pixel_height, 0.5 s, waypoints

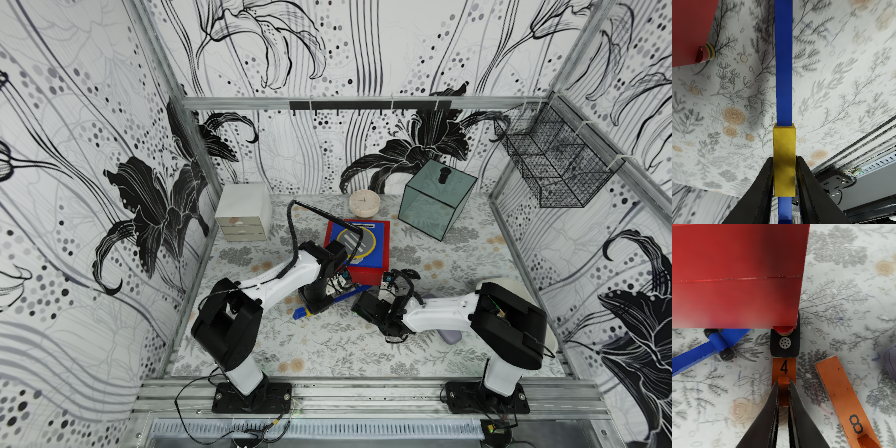R 141 873 384, 8 79 61, 99 -1 -12, 12. L -71 806 348, -9 99 -6, 56 0 -83, 20. Camera 901, -1 77 63, 100 1 0

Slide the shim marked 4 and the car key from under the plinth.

R384305029500500500488 L312309094499500502484
